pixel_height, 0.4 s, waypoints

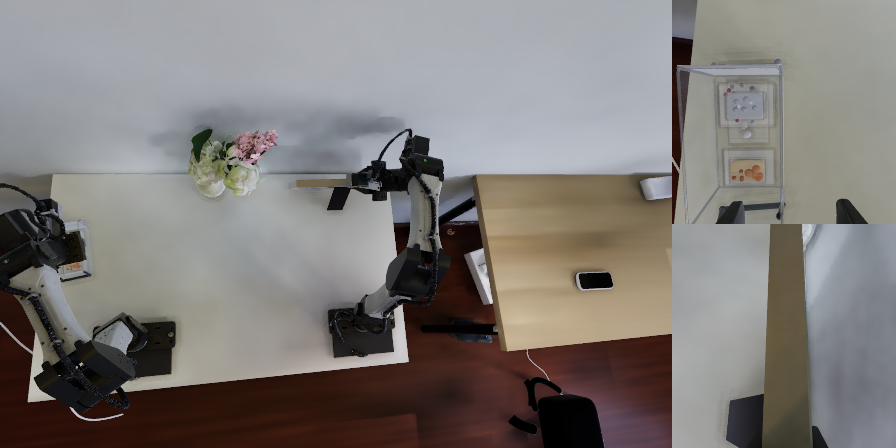R 226 942 369, -75 65 14, -10 -31 95, 19. L -450 1017 188, -9 93 35, 97 0 23, 46. Camera 1158, 19 95 25, 98 -19 0

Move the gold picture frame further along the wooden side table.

R352181226503500501481 L071245141500500500499
